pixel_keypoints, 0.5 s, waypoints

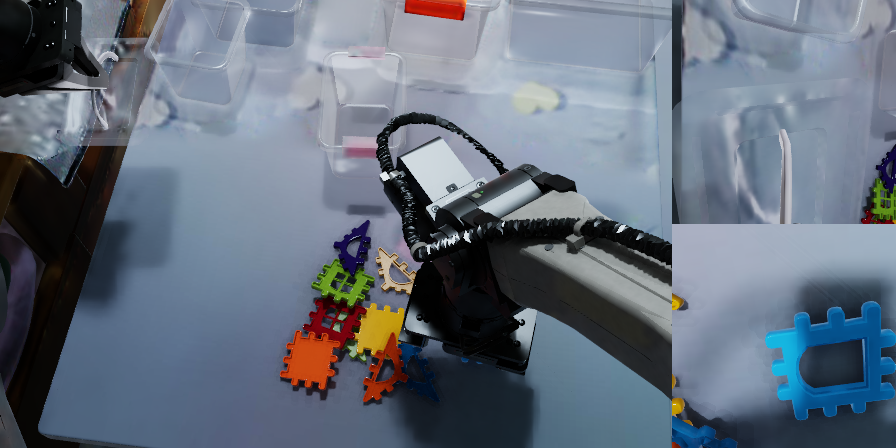R 117 111 709, 4 45 89, 95 24 -17, 62. L -225 -135 707, 45 22 87, 89 -17 -42, 5. Camera 726, -4 -46 -88

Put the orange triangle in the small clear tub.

R534652387506672418587729406 L153197500268279502251287499
